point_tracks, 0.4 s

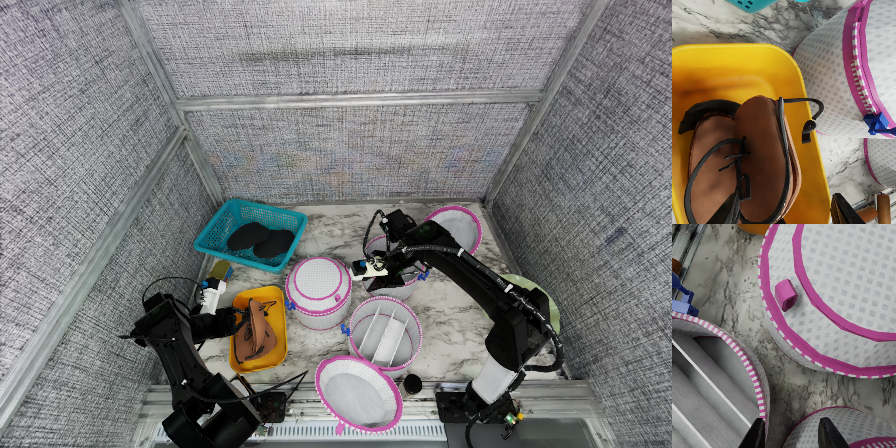R 92 167 782, -55 61 57, -28 -78 56, 28. L -266 258 764, 50 9 86, 84 -29 -46, 51. Camera 903, -2 -64 -77
0: (397.8, 260.6, 0.714)
1: (371.8, 291.2, 0.769)
2: (365.9, 275.9, 0.796)
10: (198.5, 328.2, 0.661)
11: (248.0, 316.2, 0.748)
12: (230.4, 319.6, 0.780)

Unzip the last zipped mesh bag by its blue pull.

0: (373.3, 268.2, 0.674)
1: (343.8, 294.6, 0.736)
2: (341.9, 277.9, 0.763)
10: (208.8, 296.5, 0.667)
11: (260.1, 301.0, 0.727)
12: (247.4, 291.0, 0.778)
